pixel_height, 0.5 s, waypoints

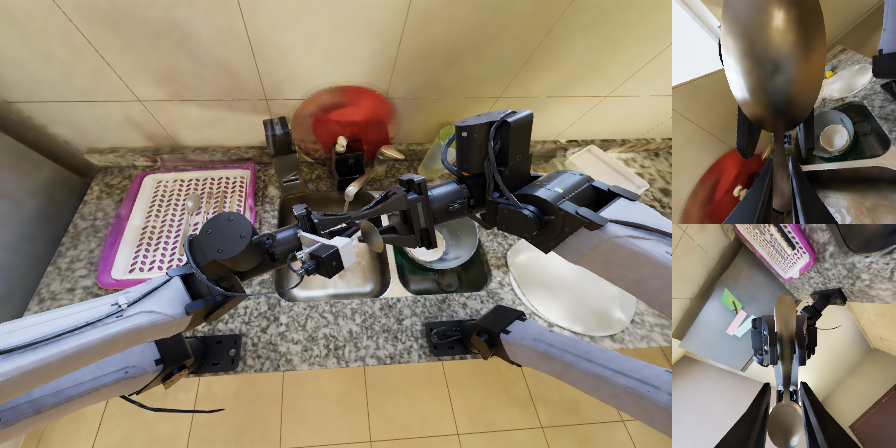R 49 283 127, -95 22 -22, 31 63 -71, 32. L 39 318 152, 92 2 39, 28 65 -70, 17. Camera 562, 3 91 42, 100 -3 0

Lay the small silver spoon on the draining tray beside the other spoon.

R407226267551499479501 L264236212441480523483
